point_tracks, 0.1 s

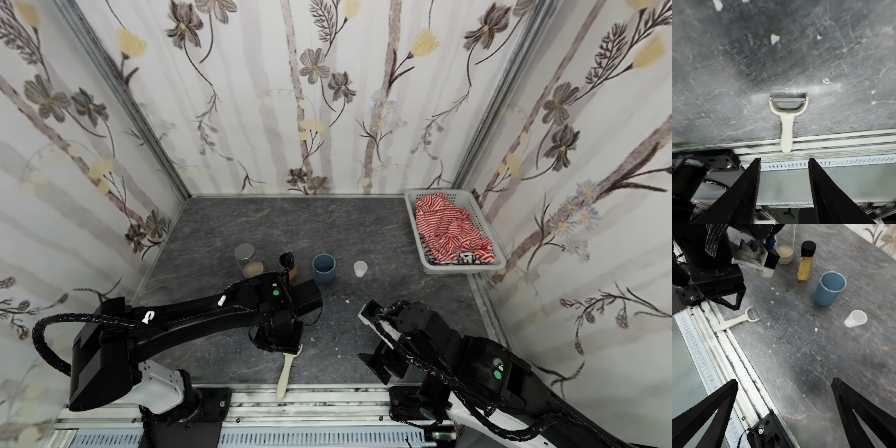R 89 258 581, -55 18 82, 58 -63 52, 95. L -135 317 652, -4 76 65, 99 11 -8, 50. Camera 804, 1 -63 -77
0: (418.2, 349.5, 0.483)
1: (362.0, 360.5, 0.551)
2: (387.2, 317.0, 0.611)
10: (277.9, 324.4, 0.574)
11: (296.6, 350.2, 0.649)
12: (269.8, 346.1, 0.655)

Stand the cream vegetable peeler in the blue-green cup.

0: (418.2, 349.5, 0.483)
1: (362.0, 360.6, 0.551)
2: (387.2, 317.0, 0.611)
10: (284.8, 329.4, 0.598)
11: (305.4, 351.5, 0.676)
12: (280.1, 348.1, 0.684)
